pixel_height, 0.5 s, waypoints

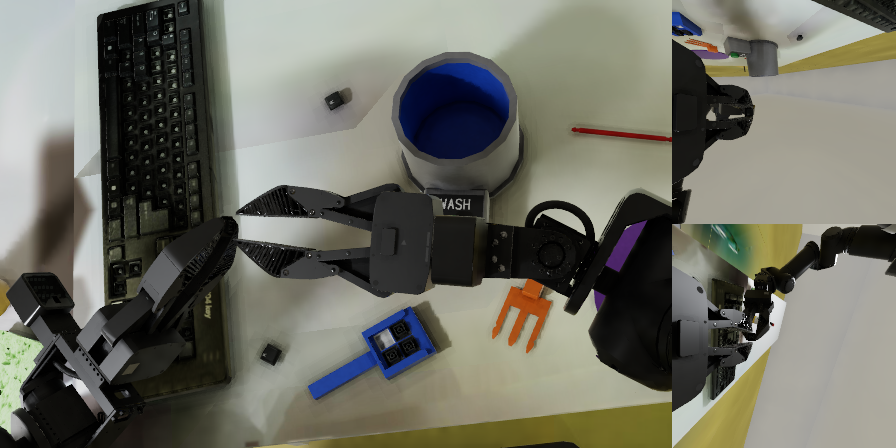R -227 663 213, -99 1 16, 15 -28 95, 19. L -254 668 214, 71 -33 62, -23 -94 -24, 15. Camera 849, -21 93 30, 98 22 0

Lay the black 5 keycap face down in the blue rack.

R240227185500501501495 L221231181500500500495
